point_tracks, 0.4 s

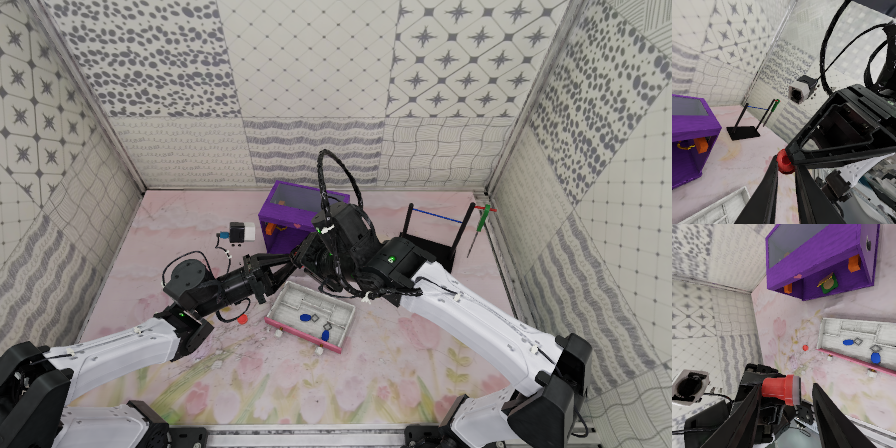R -60 71 701, -57 5 82, 67 60 44, 51. L -85 73 708, 90 -39 18, 30 27 -91, 17. Camera 884, 1 -63 -78
0: (341.2, 263.5, 0.603)
1: (291.5, 250.4, 0.686)
2: (317.5, 271.0, 0.717)
10: (233.8, 287.1, 0.686)
11: (294.4, 264.9, 0.691)
12: (290.8, 257.8, 0.725)

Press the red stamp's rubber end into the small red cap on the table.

0: (372.3, 272.0, 0.566)
1: (315.6, 255.5, 0.648)
2: (344.1, 272.4, 0.683)
10: (230.3, 291.2, 0.691)
11: (290.2, 268.2, 0.708)
12: (288.0, 264.3, 0.726)
